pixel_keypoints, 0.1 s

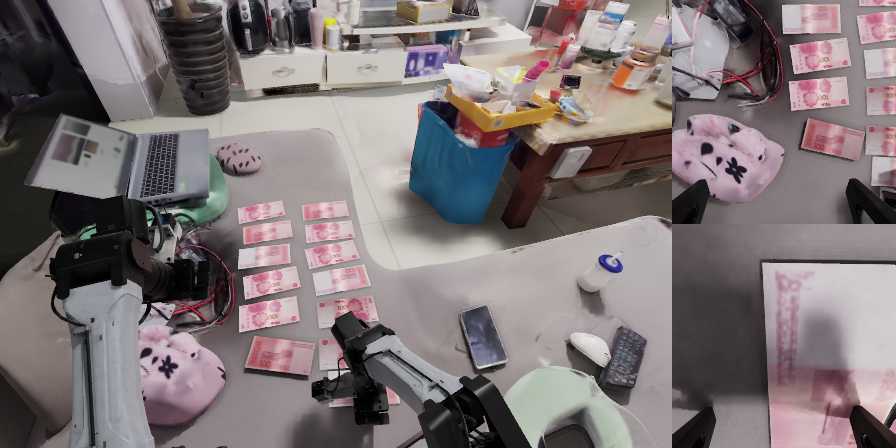R 70 381 764, 5 71 71, -6 -70 71, 90. L -280 116 636, -1 30 95, 100 -9 4, 95. Camera 831, -2 -70 -72

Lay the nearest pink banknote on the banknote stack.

R532714497532788501527713495
